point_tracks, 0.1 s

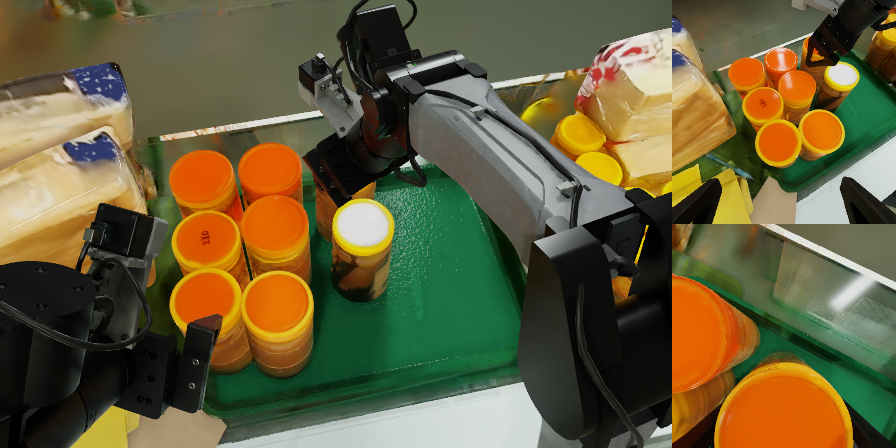R 13 -66 744, -27 17 95, 78 -53 32, 73. L -147 73 521, 23 -28 93, 95 25 -16, 92. Camera 728, 0 -53 -85
0: (380.7, 138.0, 0.631)
1: (315.9, 188.3, 0.729)
2: (376.2, 149.6, 0.759)
10: (71.2, 386.5, 0.409)
11: (222.7, 330.0, 0.512)
12: (101.7, 293.2, 0.530)

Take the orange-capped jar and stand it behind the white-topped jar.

0: (381.5, 131.6, 0.623)
1: (319.9, 177.3, 0.725)
2: (370.7, 144.7, 0.749)
10: (70.8, 390.8, 0.411)
11: (221.0, 337.6, 0.515)
12: (100.1, 300.5, 0.533)
